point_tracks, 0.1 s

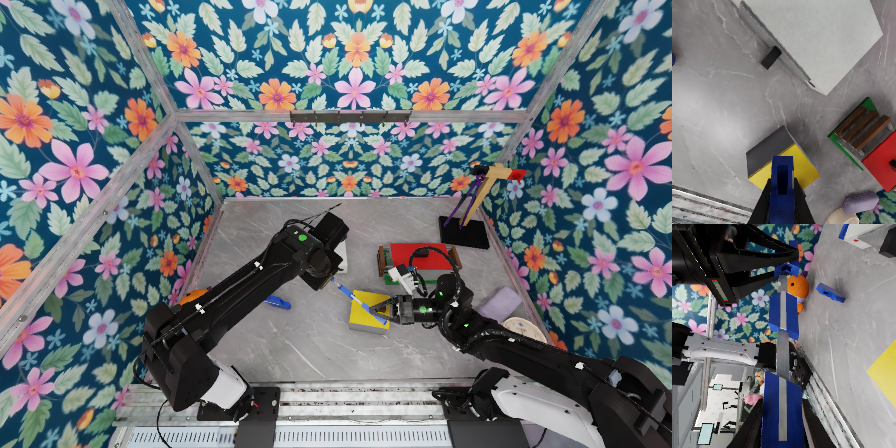R 98 217 620, -98 6 18, 18 36 91, 26. L -25 139 681, 16 39 90, 65 -73 20, 13. Camera 804, 0 -63 -77
0: (424.8, 310.2, 0.599)
1: (374.6, 309.5, 0.599)
2: (375.3, 310.3, 0.641)
10: (317.1, 263.3, 0.573)
11: (331.0, 269.6, 0.684)
12: (323.2, 278.8, 0.678)

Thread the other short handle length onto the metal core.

0: (424.8, 310.0, 0.599)
1: (374.8, 309.6, 0.611)
2: (375.1, 310.0, 0.629)
10: (315.4, 265.8, 0.567)
11: (329.7, 271.3, 0.679)
12: (323.1, 279.9, 0.673)
